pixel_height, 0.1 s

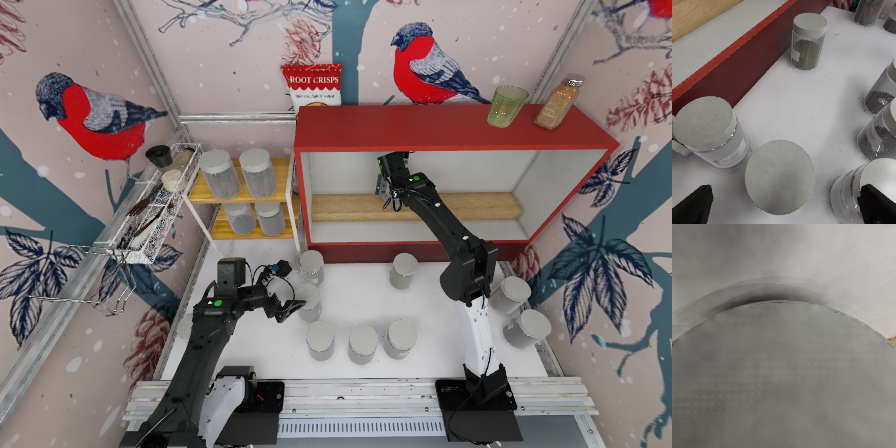R 204 625 694, 21 62 76, 97 -1 -26, 80. L -115 690 349, 74 51 43, 51 -1 -86, 92. Camera 883, 0 76 65, 100 0 0

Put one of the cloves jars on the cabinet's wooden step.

R395189243499498499494
